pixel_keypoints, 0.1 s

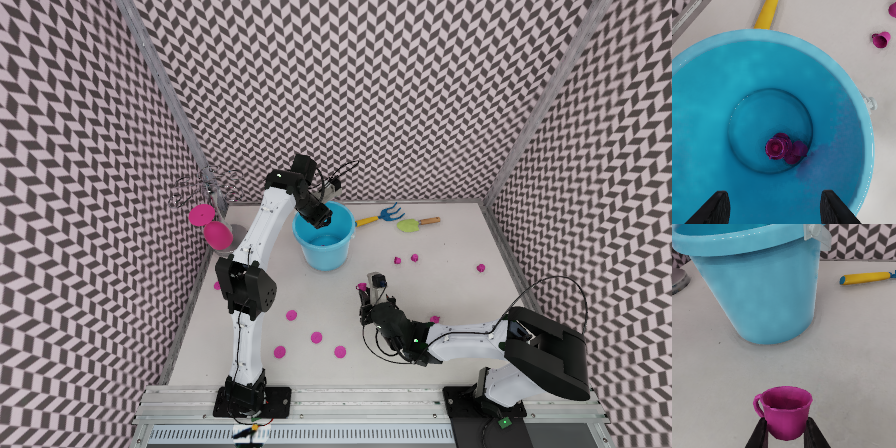R 85 203 817, -37 -42 83, 93 -18 32, 22. L -44 -20 855, 35 32 88, 65 59 -47, 52. Camera 887, -2 -64 -77

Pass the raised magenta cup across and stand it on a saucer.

R548649507522609507531604504 L472476502498515486482494501
